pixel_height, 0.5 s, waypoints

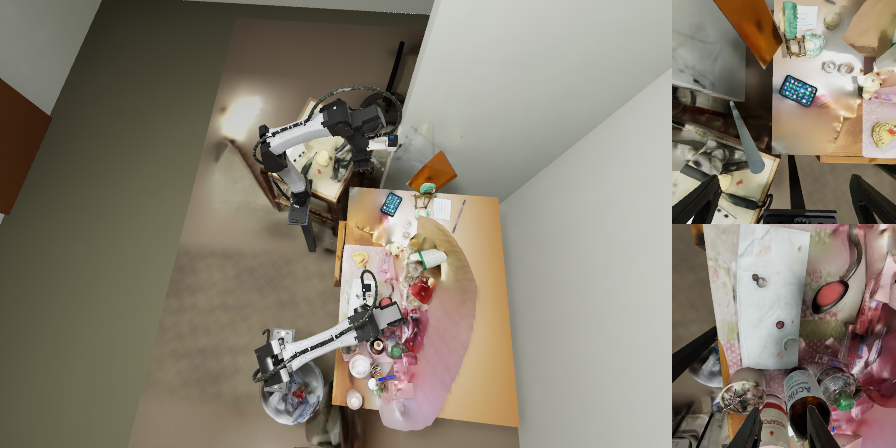R 101 1080 43, 10 99 9, 99 -10 -1, 34. L 119 937 558, 45 89 -3, -6 0 -100, 93. Camera 1236, 0 94 33, 100 0 0

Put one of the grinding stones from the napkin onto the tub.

R368312078487450509493
